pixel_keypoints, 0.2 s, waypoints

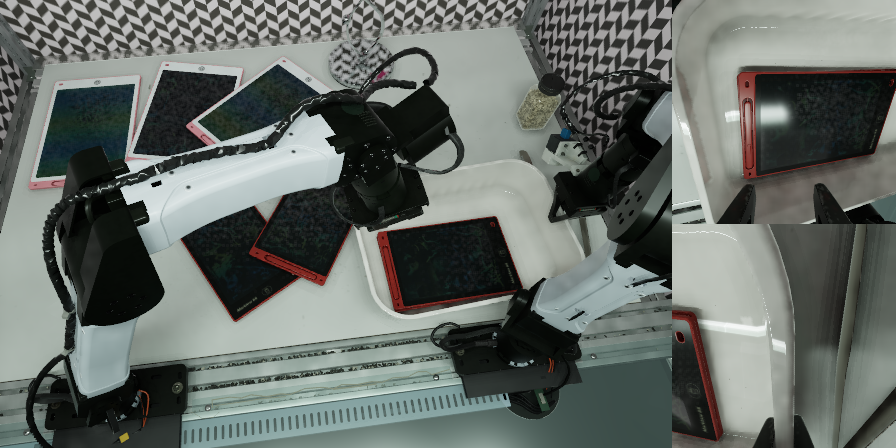R 377 -14 733, -18 48 86, 96 -8 25, 8. L 89 -10 641, 29 35 89, 93 -33 -18, 32. Camera 704, 0 -46 -89

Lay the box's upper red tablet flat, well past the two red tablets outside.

R761441511704503504713503502 L548446527572494527542504522
